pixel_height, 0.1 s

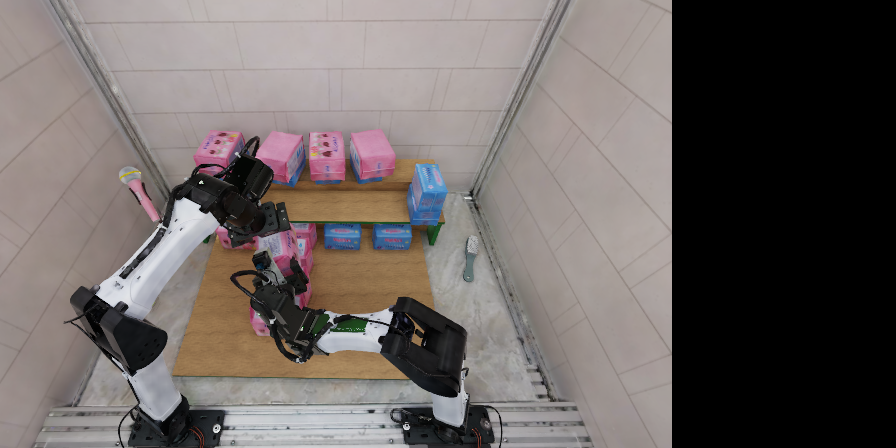R -142 662 427, -16 13 98, -94 29 -19, 67. L -169 600 475, 15 90 40, -95 24 -19, 92. Camera 860, -1 77 64, 100 1 0

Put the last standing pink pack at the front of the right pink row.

R280262198500500500459 L271230248502500498501
